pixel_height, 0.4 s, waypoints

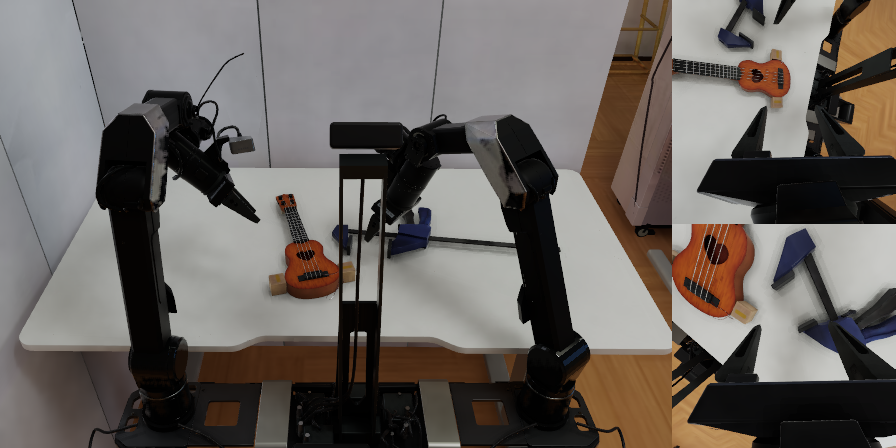R 93 741 970, -35 92 18, 60 7 80, 88. L -153 645 887, 71 70 -7, 24 -34 -91, 69. Camera 822, 0 60 80, 100 0 0

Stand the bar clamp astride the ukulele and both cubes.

R398218084504552495502 L251212177500500500501
